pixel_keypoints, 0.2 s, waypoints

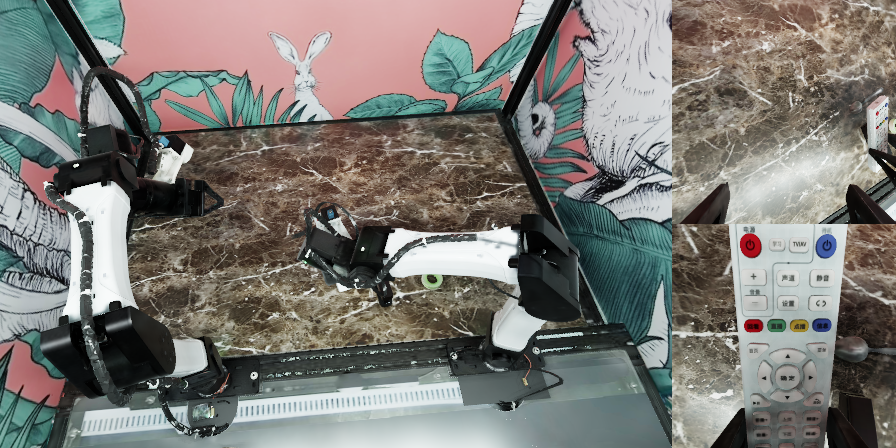R 7 74 822, -15 -2 99, 94 -32 14, 48. L -265 -41 740, 44 5 90, 90 -2 -44, 76. Camera 853, -2 -52 -85

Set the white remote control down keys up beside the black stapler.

R509563501500566506511562497 L301468508369482527327476508
